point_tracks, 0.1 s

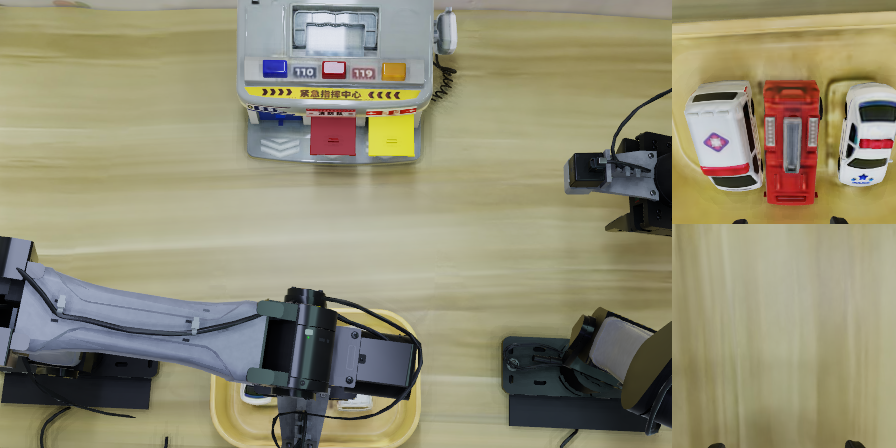R 314 -25 949, -37 22 90, 3 -97 25, 55. L -28 160 918, 1 26 97, -100 -6 2, 39. Camera 1053, 0 -24 -97
0: (694.9, 173.1, 0.841)
1: (615.9, 234.1, 0.940)
2: (612.8, 170.5, 0.958)
10: (305.4, 359.2, 0.802)
11: (283.3, 369.3, 0.919)
12: (336.8, 372.5, 0.917)

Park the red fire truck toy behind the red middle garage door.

0: (694.8, 173.3, 0.841)
1: (615.8, 234.5, 0.940)
2: (612.7, 170.5, 0.958)
10: (303.9, 359.0, 0.804)
11: (280.6, 369.6, 0.920)
12: (334.6, 372.6, 0.919)
